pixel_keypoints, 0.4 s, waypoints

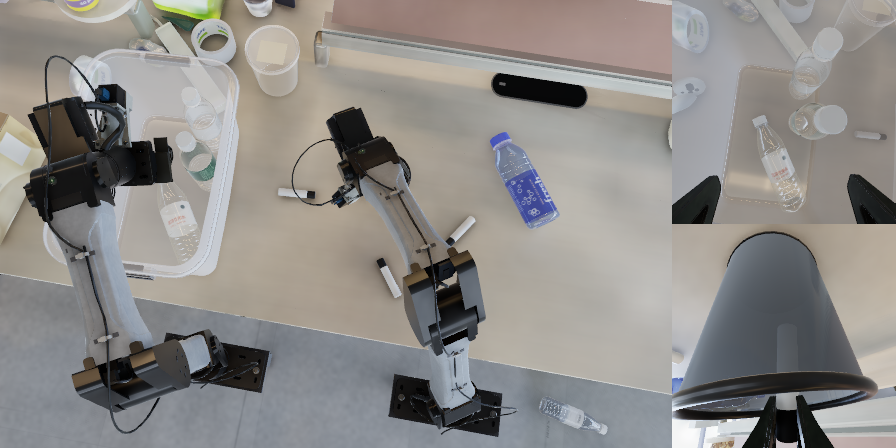R 116 -112 1020, 42 -13 90, -54 -83 13, 15. L -318 -112 851, 5 -28 96, 100 -3 -6, 92. Camera 1064, 0 -24 -97

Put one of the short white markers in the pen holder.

R536422513561426513555414511 L272417499341396499273400500
